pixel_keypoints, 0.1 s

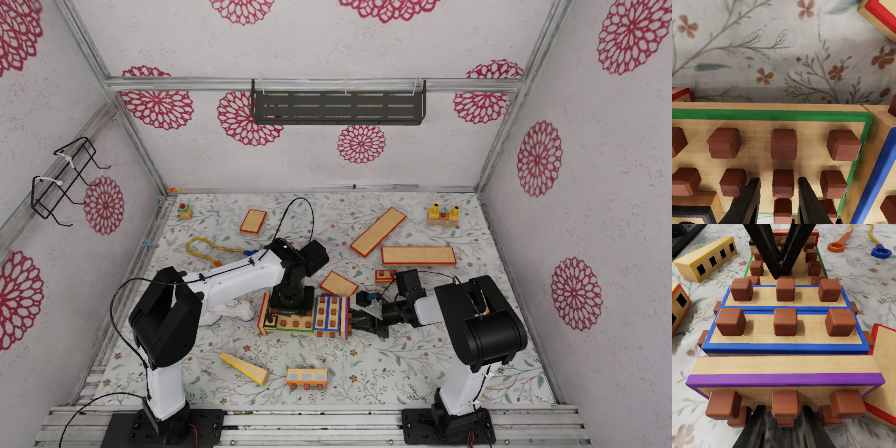R 45 256 904, -89 26 39, 5 -77 64, 27. L -105 232 883, 0 64 77, 100 5 -4, 28. Camera 890, -1 -63 -77

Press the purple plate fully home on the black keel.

R561634501519655507519634501 L456593498469628499454626499
